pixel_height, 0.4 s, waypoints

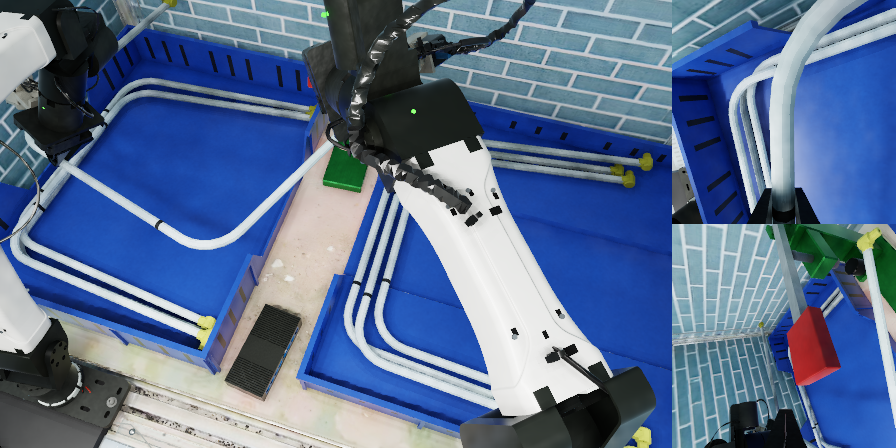R -12 419 468, -26 51 82, 30 85 -43, 0. L -442 616 506, -44 89 -9, 52 34 78, 13. Camera 800, -1 85 52, 100 1 0

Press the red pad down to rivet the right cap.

R332049391507511508500 L059157183500500500487
